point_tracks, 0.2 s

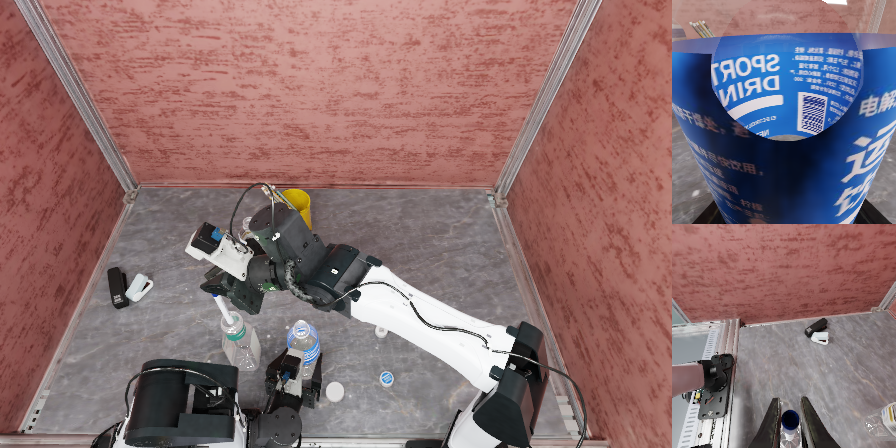R -202 94 624, -90 18 40, 13 -76 63, 12. L -67 278 823, 27 -67 69, 96 22 -15, 62. Camera 886, 1 -63 -77
0: (272.7, 272.3, 0.576)
1: (207.4, 290.8, 0.614)
2: (214.0, 273.8, 0.634)
10: (284.0, 412.0, 0.739)
11: (322.8, 360.5, 0.816)
12: (286.0, 349.9, 0.829)

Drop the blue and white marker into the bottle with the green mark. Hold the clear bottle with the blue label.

0: (277.0, 279.0, 0.591)
1: (211.4, 289.5, 0.629)
2: (215.5, 278.9, 0.641)
10: (284.0, 412.1, 0.739)
11: (313.5, 357.9, 0.820)
12: (295.1, 352.6, 0.826)
